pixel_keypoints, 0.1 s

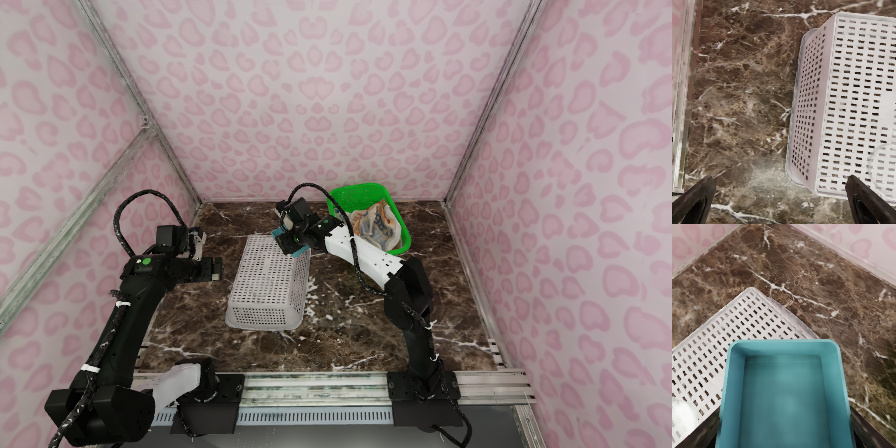R -148 44 862, -51 11 85, 72 -48 50, 75. L -384 138 781, -4 20 98, 100 -5 5, 96. Camera 904, 0 -63 -78

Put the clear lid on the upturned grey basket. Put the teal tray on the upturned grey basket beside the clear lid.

R457515511432530513453508505 L344569486387567490343573486
